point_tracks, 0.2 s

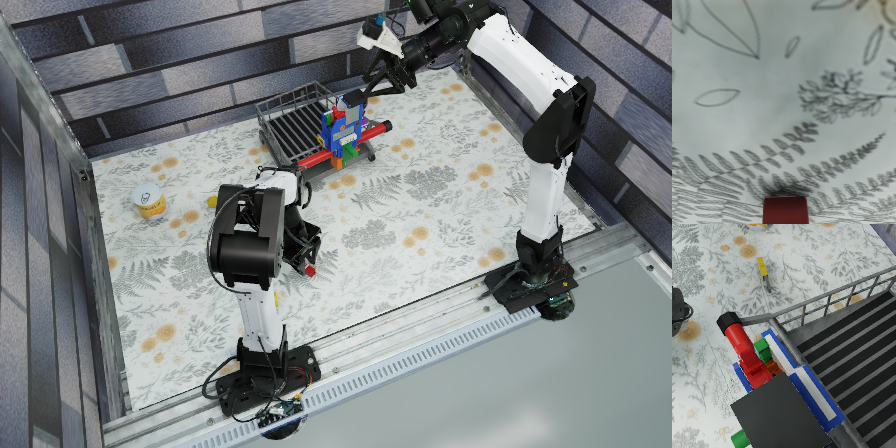R 68 -285 992, -78 40 48, 0 -77 63, 48. L -67 92 1080, 21 69 69, 61 -65 46, 34. Camera 955, 0 -59 -81
0: (420.2, 51.1, 0.934)
1: (370.1, 94.5, 0.970)
2: (368.6, 74.9, 1.013)
10: (291.0, 228.5, 0.997)
11: (313.6, 257.2, 1.092)
12: (298.1, 273.9, 1.067)

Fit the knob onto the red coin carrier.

10: (292.3, 230.9, 1.005)
11: (314.4, 258.8, 1.101)
12: (298.9, 275.8, 1.076)
